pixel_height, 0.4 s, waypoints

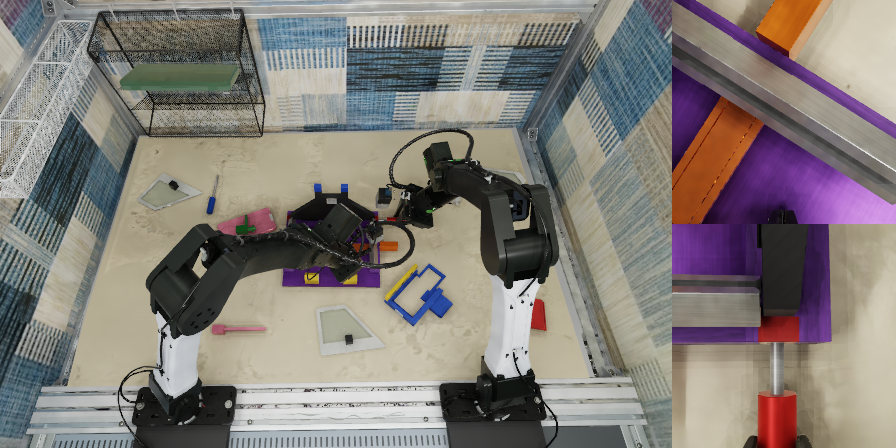R 143 871 528, -51 86 7, 2 -7 100, 16. L 27 876 413, 41 88 25, 51 0 -86, 0. Camera 898, -2 86 51, 100 2 0

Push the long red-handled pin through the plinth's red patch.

R390220024496500506484 L351266012496500505500
